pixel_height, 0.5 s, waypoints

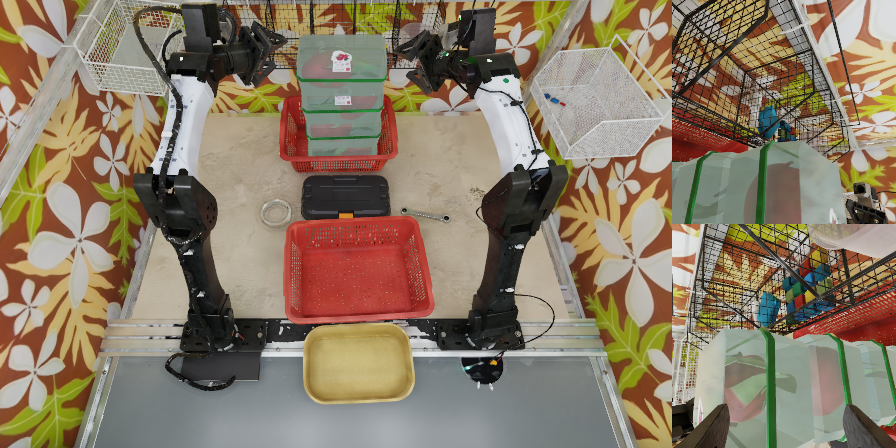R 156 535 731, -63 42 65, 52 86 -5, 70. L -140 504 727, 66 35 67, 48 -88 -1, 69. Camera 887, -1 87 49, 100 1 0

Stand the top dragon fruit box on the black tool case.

R396055367508502506501 L283052374501498498501
